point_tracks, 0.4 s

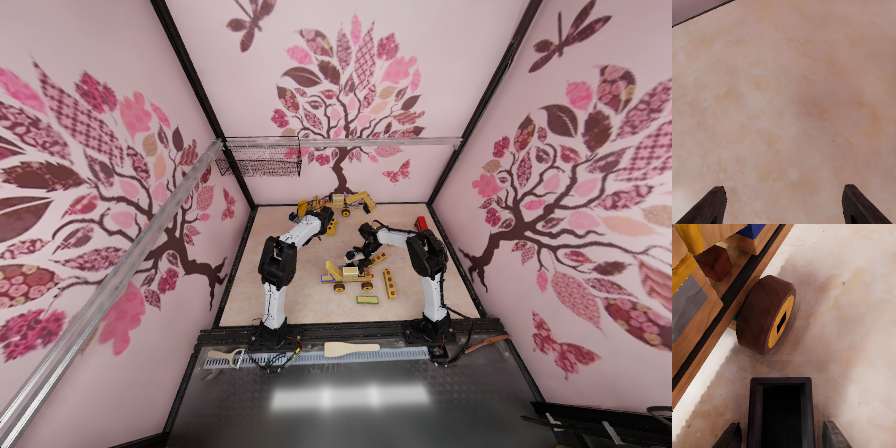R 76 208 918, -62 72 32, -49 -67 56, 44. L -177 54 919, -62 20 76, 49 -65 57, 65. Camera 871, 0 -64 -77
0: (368.1, 250.1, 0.880)
1: (355.2, 272.0, 0.900)
2: (348.1, 261.5, 0.936)
10: (312.8, 231.0, 0.828)
11: (304.9, 229.3, 0.944)
12: (294.5, 241.2, 0.895)

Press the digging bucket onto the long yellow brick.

0: (368.1, 250.1, 0.880)
1: (352.7, 268.3, 0.913)
2: (350.5, 265.0, 0.924)
10: (312.7, 231.0, 0.829)
11: (304.8, 229.3, 0.944)
12: (294.5, 241.2, 0.895)
